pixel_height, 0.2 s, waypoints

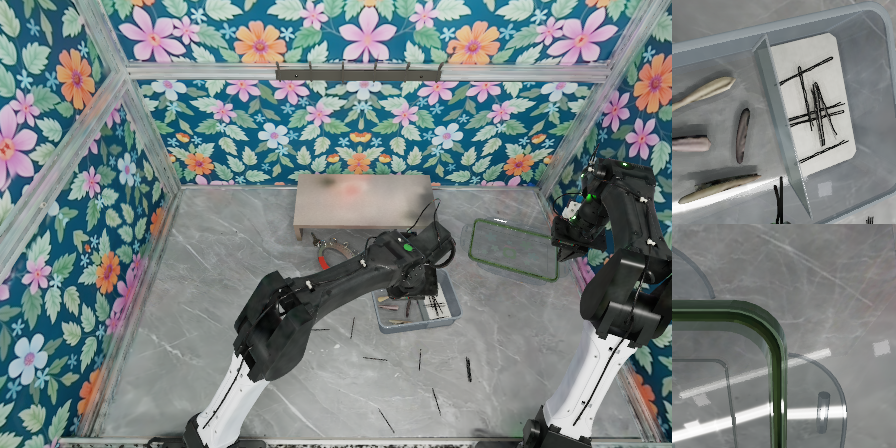R 512 731 499, -1 100 -3, 94 0 -34, 1. L 180 766 429, 29 93 24, 96 -27 -10, 1. Camera 886, 0 78 63, 100 0 0

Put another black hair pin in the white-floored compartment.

R561257155500500500499 L439292101501487495499
